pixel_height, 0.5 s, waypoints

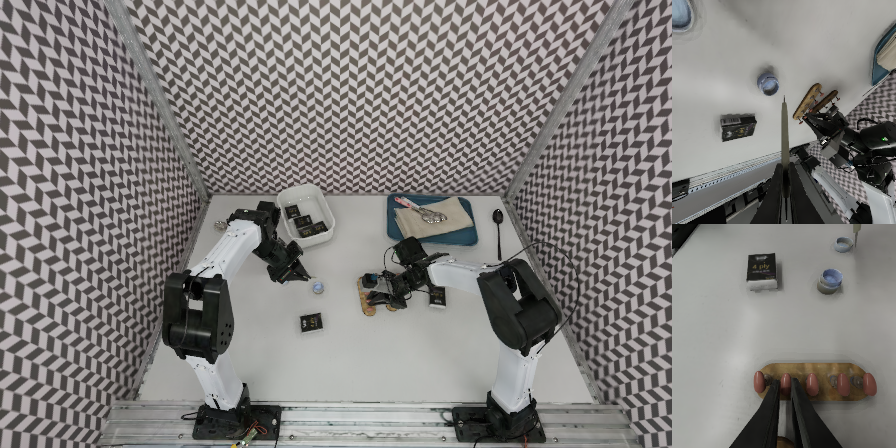R 97 854 403, -69 72 -9, -11 2 99, 13. L -87 748 423, 60 79 -9, 71 -48 52, 8. Camera 884, -1 78 63, 100 1 0

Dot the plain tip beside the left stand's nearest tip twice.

R372300030500500500487 L306276136500500500492
